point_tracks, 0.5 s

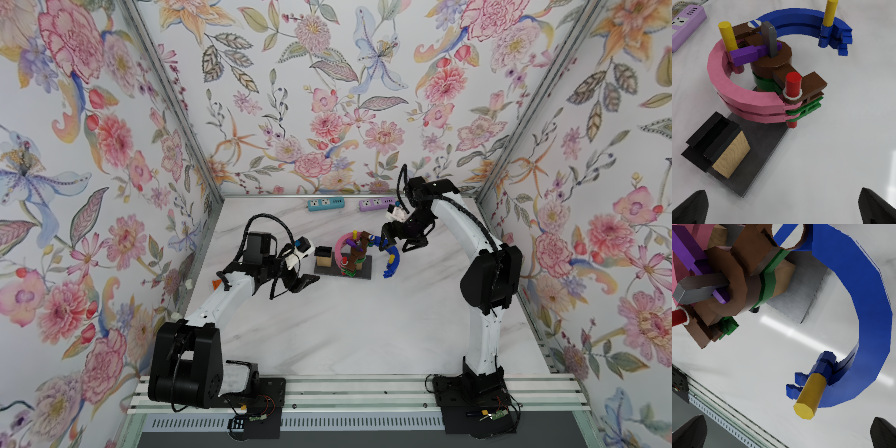R 180 75 871, -43 66 62, 86 9 50, 93. L -79 130 848, 77 6 64, 43 70 -58, 86. Camera 892, 0 -63 -77
0: (417.4, 222.7, 0.797)
1: (379.7, 247.2, 0.843)
2: (407.1, 248.9, 0.900)
10: (274.0, 268.5, 0.772)
11: (316.7, 280.9, 0.818)
12: (303.7, 253.5, 0.879)

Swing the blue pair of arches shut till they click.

0: (417.6, 226.5, 0.805)
1: (380.3, 251.7, 0.845)
2: (407.4, 254.0, 0.903)
10: (274.0, 268.4, 0.772)
11: (316.7, 280.9, 0.818)
12: (303.7, 253.5, 0.879)
